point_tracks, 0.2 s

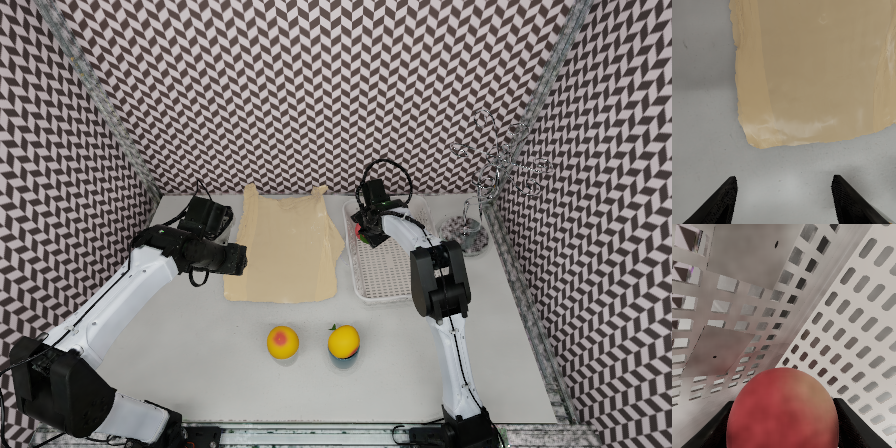R 93 18 1080, -14 18 97, 57 82 -7, 69. L -251 89 836, 10 22 97, 99 7 -12, 68. Camera 892, -1 -63 -78
0: (376.2, 222.7, 0.963)
1: (358.1, 218.0, 1.083)
2: (374.8, 242.0, 1.076)
10: (206.9, 254.7, 0.720)
11: (247.8, 262.9, 0.831)
12: (212.6, 260.0, 0.841)

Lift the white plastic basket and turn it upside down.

0: (375.7, 222.1, 0.965)
1: (359.0, 219.7, 1.084)
2: (373.1, 239.8, 1.079)
10: (229.2, 250.3, 0.735)
11: (266.7, 255.2, 0.848)
12: (231.7, 255.5, 0.857)
